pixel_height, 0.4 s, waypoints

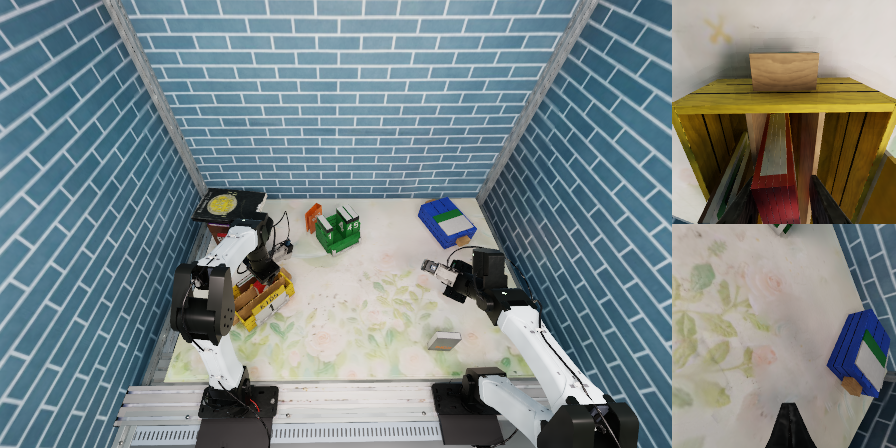R 315 730 426, -24 70 68, 41 -56 72, 0. L -216 812 455, 1 100 -1, 72 -1 -69, 36. Camera 895, 1 76 65, 100 -1 0

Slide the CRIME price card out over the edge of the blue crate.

R442274165500500500501 L264271128503500500499
